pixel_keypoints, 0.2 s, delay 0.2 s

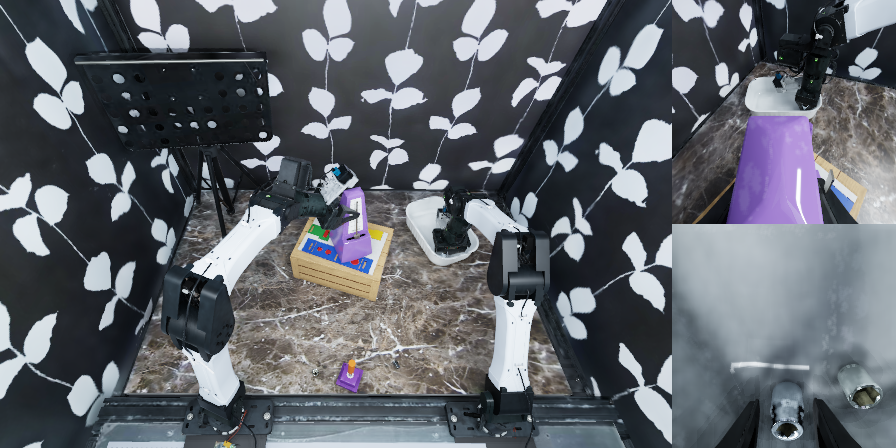R 343 89 1017, -2 58 81, 100 -2 4, 41. L 37 -40 800, 84 4 55, 36 72 -60, 46. Camera 871, 1 -63 -78

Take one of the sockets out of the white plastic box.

R619510500602542501612541499 L469455449516470463509451449
